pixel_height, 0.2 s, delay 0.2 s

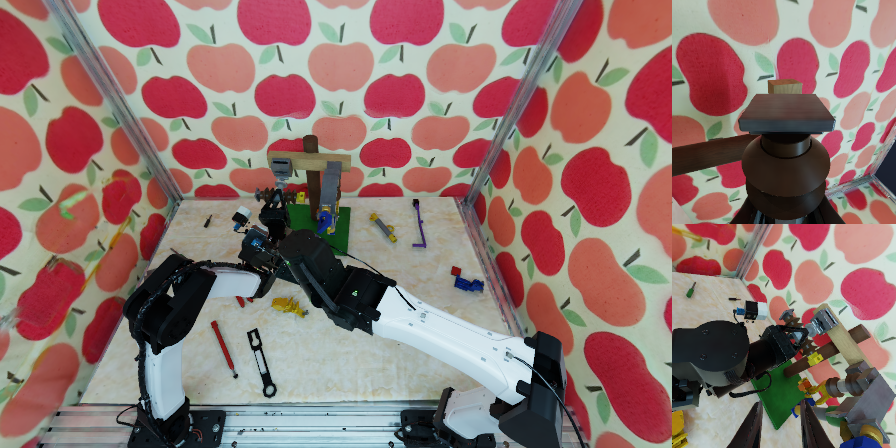R -105 467 356, -47 33 82, 56 -61 56, 29. L -159 543 558, 7 -32 95, -2 -95 -32, 28. Camera 798, 0 76 65, 100 0 0

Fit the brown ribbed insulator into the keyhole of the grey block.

R287238330500500500499 L278194262501500499472
